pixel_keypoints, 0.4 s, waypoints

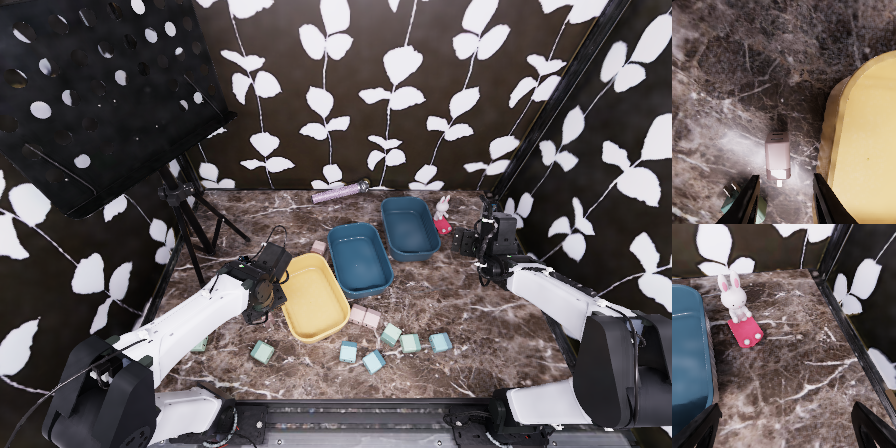R 396 39 798, 27 -22 94, 96 14 -25, 94. L -184 206 732, -16 40 90, 85 -41 33, 41. Camera 789, 1 -64 -77

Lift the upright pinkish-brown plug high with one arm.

L426611496439619492420635492
